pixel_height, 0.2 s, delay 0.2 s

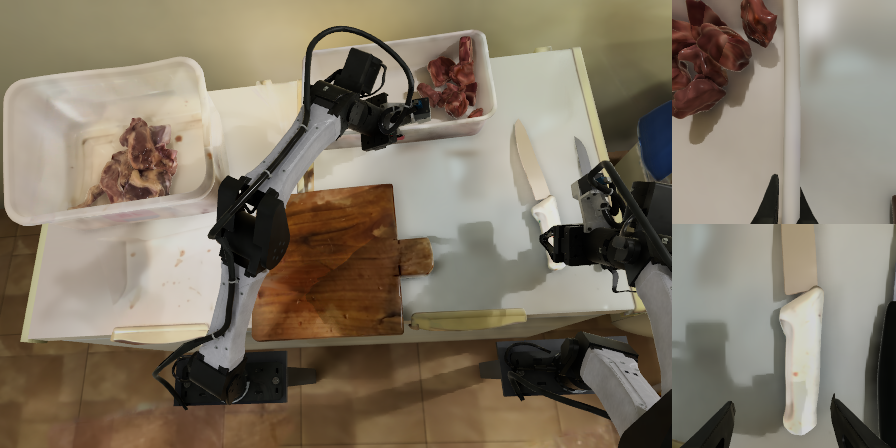R 297 821 232, -25 88 41, 97 23 11, 65. L 13 827 474, 53 83 17, 4 18 -98, 5. Camera 901, -13 94 32, 99 14 0

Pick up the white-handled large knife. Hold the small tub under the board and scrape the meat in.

R563238080500500500501 L400131081499502496495
